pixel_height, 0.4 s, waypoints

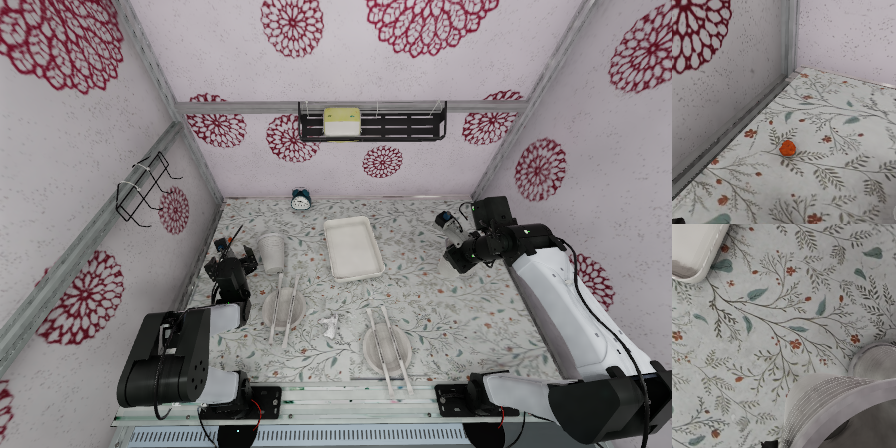R 310 582 367, -15 89 42, 83 -12 54, 11. L -341 674 433, -45 24 86, 89 1 46, 91. Camera 800, 0 77 64, 100 0 0

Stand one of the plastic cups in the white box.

R397245204500464501495 L230254126
